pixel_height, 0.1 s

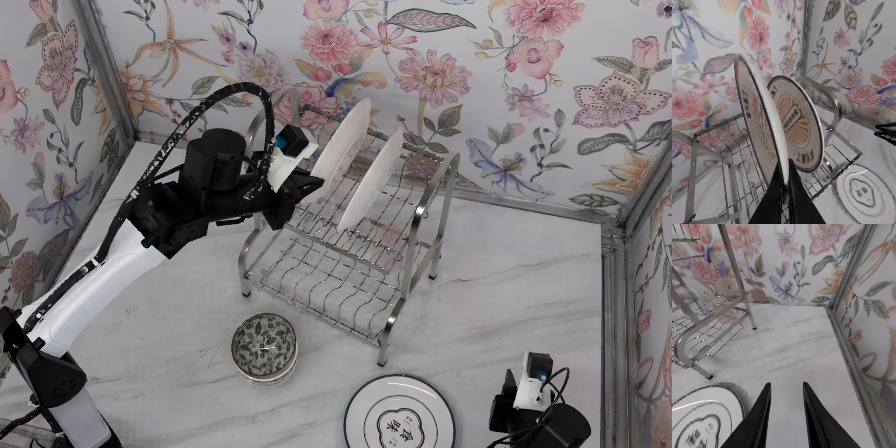R 293 1018 446, 13 38 92, 99 1 -14, 32. L -33 777 653, 80 35 49, 49 8 -87, 5. Camera 1204, 0 80 59, 100 0 0

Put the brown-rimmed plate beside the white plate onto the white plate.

R521379186500500500501 L314168459509500491495
